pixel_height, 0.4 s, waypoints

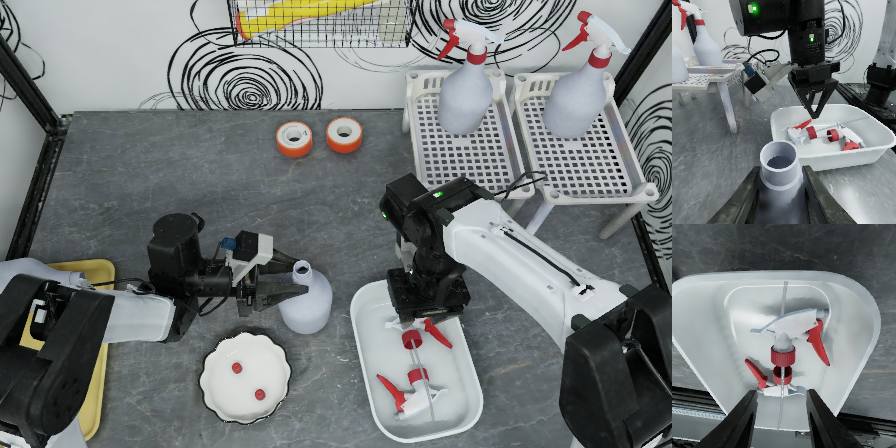R 126 745 267, -5 98 -20, 98 8 16, 43. L -50 713 318, 99 9 5, 5 -2 -100, 34. Camera 845, 0 87 50, 100 0 0

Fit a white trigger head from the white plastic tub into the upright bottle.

R412318087492498490499 L300279122502500500493
